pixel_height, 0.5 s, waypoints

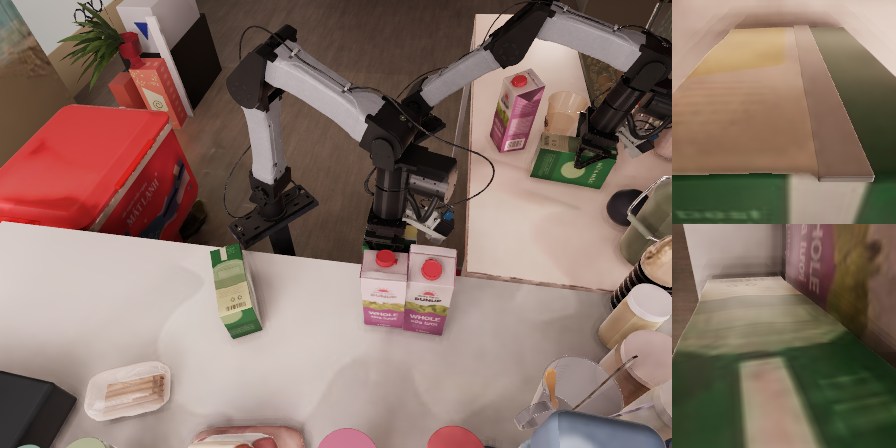R 41 661 484, -10 96 -25, -19 -26 -95, 72. L 513 707 768, -19 98 6, -34 -1 -94, 82. Camera 781, -6 77 64, 100 8 0

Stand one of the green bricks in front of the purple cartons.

R388214186511499491501 L577161050499499498499
